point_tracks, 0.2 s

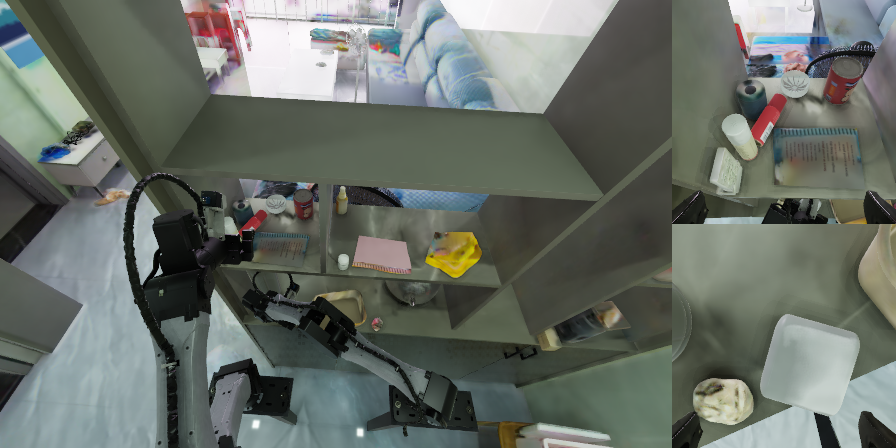R -191 338 1055, 11 29 95, 87 44 -24, 93. L -238 19 622, 3 -34 94, 100 5 -1, 93. Camera 1127, 3 -62 -79
0: (276.2, 312.7, 0.941)
1: (274.2, 304.7, 1.068)
2: (298.5, 319.8, 1.041)
10: (205.6, 256.7, 0.510)
11: (255.6, 233.9, 0.622)
12: (205.8, 231.2, 0.623)

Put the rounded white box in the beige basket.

0: (280.2, 313.7, 0.954)
1: (279.7, 305.6, 1.083)
2: (303.7, 320.2, 1.051)
10: (205.6, 256.7, 0.509)
11: (255.6, 233.9, 0.622)
12: (205.8, 231.2, 0.623)
